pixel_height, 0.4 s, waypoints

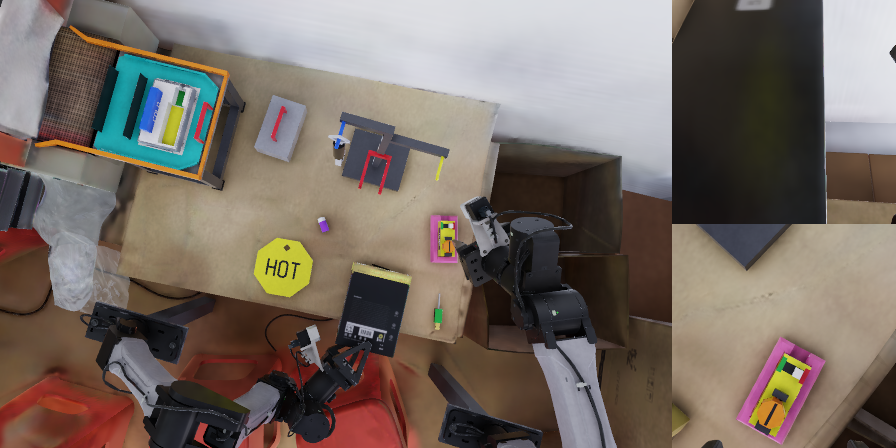R 244 830 26, -23 87 44, 89 1 46, 54. L 50 971 -195, 70 11 70, 10 -99 6, 91. Camera 1010, 0 100 6, 100 0 0

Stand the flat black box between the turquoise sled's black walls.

R471238180500500500499 L365339035499497499501
